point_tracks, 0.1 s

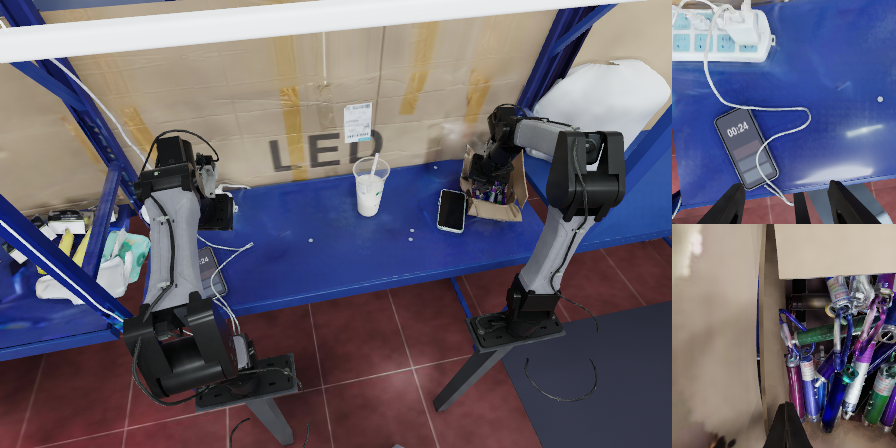R 402 -111 1030, -5 40 92, 95 30 -8, 0. L -258 -8 775, -2 19 98, 100 -4 3, 58. Camera 815, -1 -62 -79
0: (497.0, 161.3, 0.920)
1: (474.2, 183.8, 1.031)
2: (481.1, 185.9, 1.029)
10: (195.1, 207.0, 0.657)
11: (233.7, 219.5, 0.776)
12: (196.6, 221.0, 0.774)

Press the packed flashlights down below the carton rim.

0: (495.8, 162.6, 0.926)
1: (473.5, 185.1, 1.036)
2: (480.4, 187.2, 1.035)
10: (195.0, 206.9, 0.657)
11: (233.9, 219.4, 0.776)
12: (196.4, 220.9, 0.773)
